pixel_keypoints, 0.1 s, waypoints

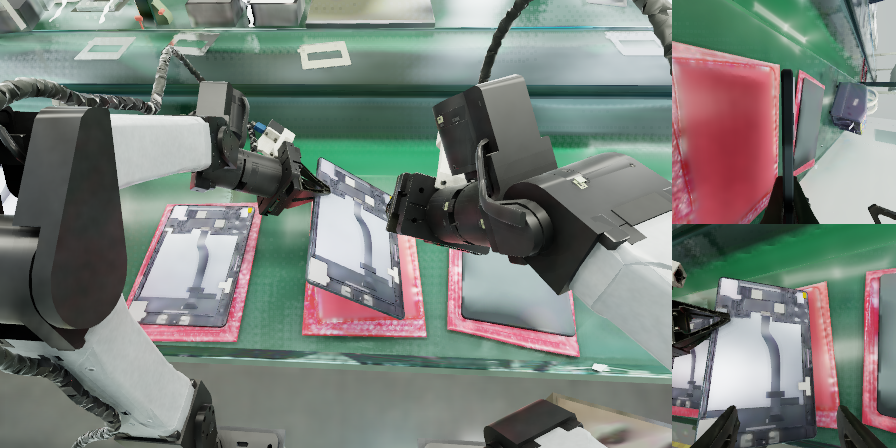R 100 -10 488, -20 -1 98, 95 23 20, 66. L -22 -51 620, 80 16 58, 56 -54 -63, 6. Camera 573, -3 -64 -76

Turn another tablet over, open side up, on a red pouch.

R632488502549478502610502501 L422446570499444526495455524
